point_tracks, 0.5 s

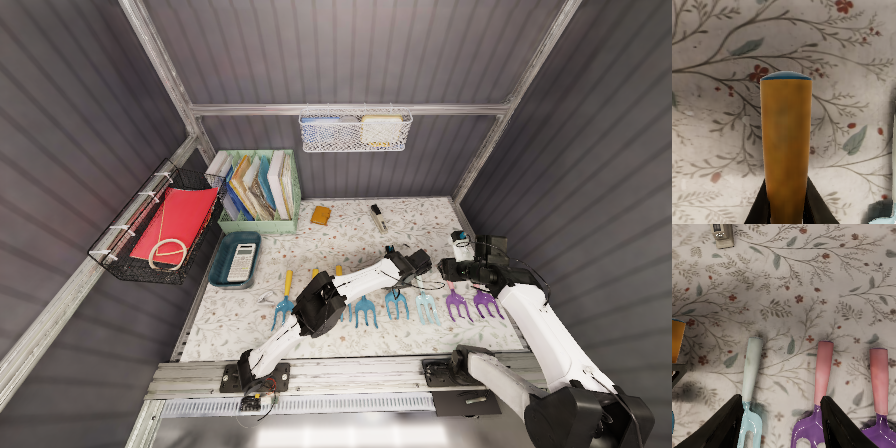R 380 141 719, -6 7 100, 99 -8 7, 56. L 208 213 801, 10 33 94, 99 -10 -7, 21. Camera 796, -1 -63 -78
0: (473.3, 271.1, 0.600)
1: (437.5, 266.9, 0.716)
2: (458.9, 264.7, 0.722)
10: (396.6, 277.4, 0.688)
11: (396.7, 280.0, 0.799)
12: (385.8, 280.9, 0.802)

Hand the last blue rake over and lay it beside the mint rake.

0: (475.3, 270.5, 0.596)
1: (439.2, 266.9, 0.713)
2: (460.9, 264.9, 0.718)
10: (394.7, 279.1, 0.697)
11: (391.0, 281.7, 0.810)
12: (384.7, 282.1, 0.810)
